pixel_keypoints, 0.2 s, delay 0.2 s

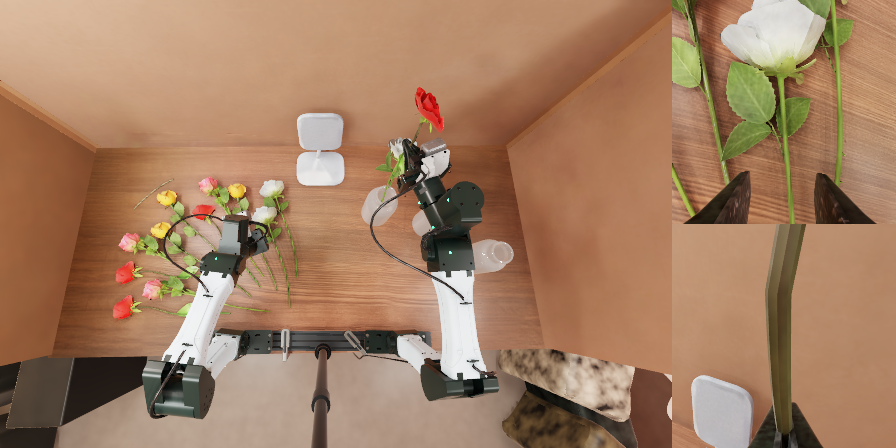R 151 -168 600, -36 -90 25, 93 -36 3, 4. L -239 42 872, 10 -21 97, 94 -32 -16, 33. Camera 998, 4 -24 -97

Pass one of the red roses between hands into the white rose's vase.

R596456512566388517573383516 L399538506417528517399544498
